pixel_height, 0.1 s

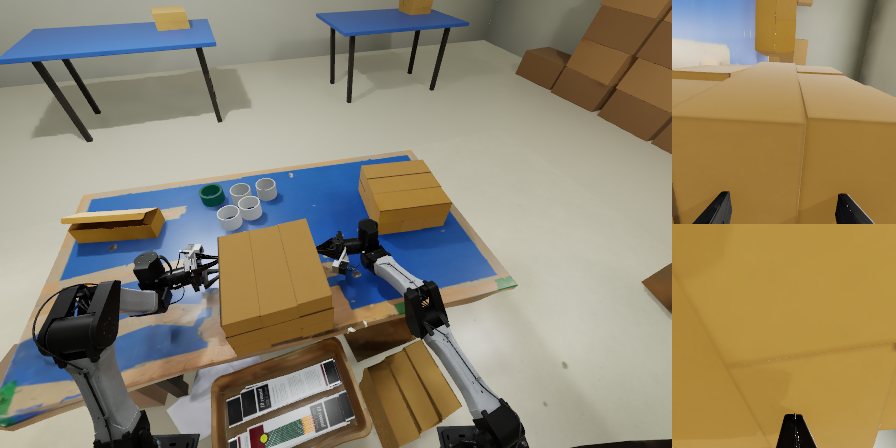R -49 773 599, -99 2 -13, -4 -98 17, 0. L -340 733 501, 91 5 40, 3 -100 4, 60. Camera 861, 2 73 68, 100 -2 0

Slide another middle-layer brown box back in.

R314251092498499500500 L220266129501501500501
